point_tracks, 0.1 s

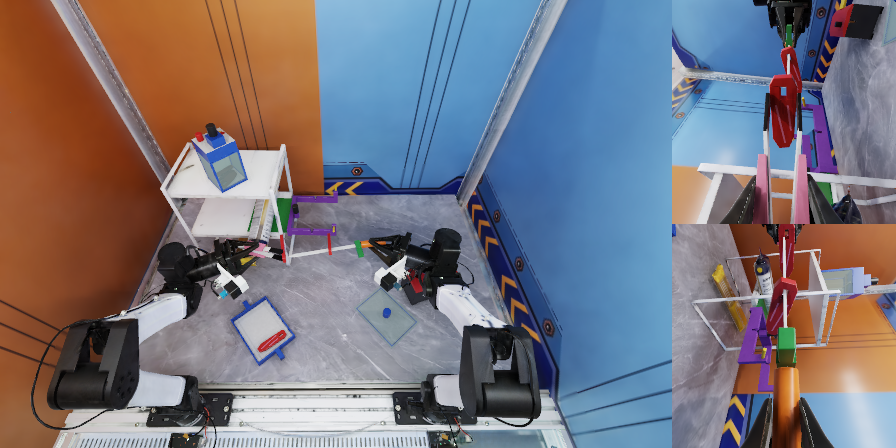R 98 53 782, -90 -29 32, -3 -71 -70, 18. L -209 68 774, 92 -31 23, 6 69 72, 32. Camera 879, -1 -64 -76
0: (418.4, 258.7, 0.743)
1: (372.8, 248.6, 0.795)
2: (373.7, 239.1, 0.768)
10: (208.9, 265.8, 0.747)
11: (258.3, 256.3, 0.792)
12: (253.3, 243.8, 0.755)

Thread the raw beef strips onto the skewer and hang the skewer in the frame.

0: (418.4, 258.6, 0.742)
1: (372.8, 246.3, 0.787)
2: (373.3, 241.3, 0.772)
10: (208.9, 265.8, 0.747)
11: (257.7, 255.0, 0.788)
12: (253.9, 245.2, 0.759)
